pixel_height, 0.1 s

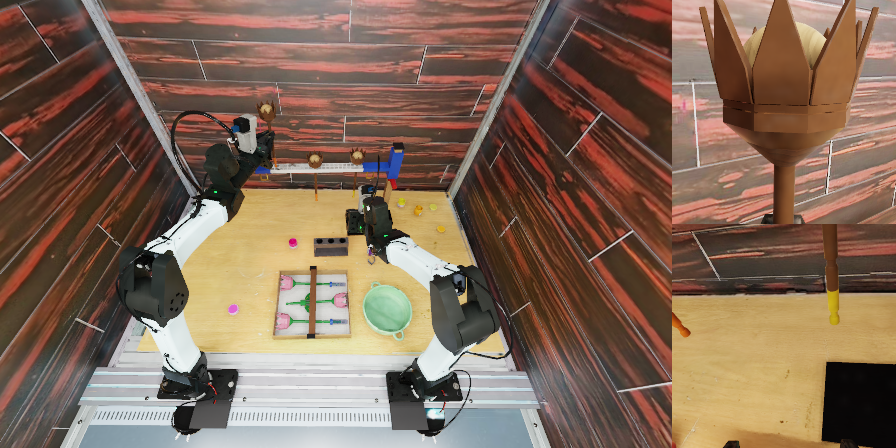R 75 661 582, -30 46 84, 95 21 23, 43. L -176 431 668, 46 -22 86, 88 1 -47, 7. Camera 859, 2 78 63, 100 -2 0

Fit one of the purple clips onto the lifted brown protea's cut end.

R371228156464516494501 L268128455502500497493
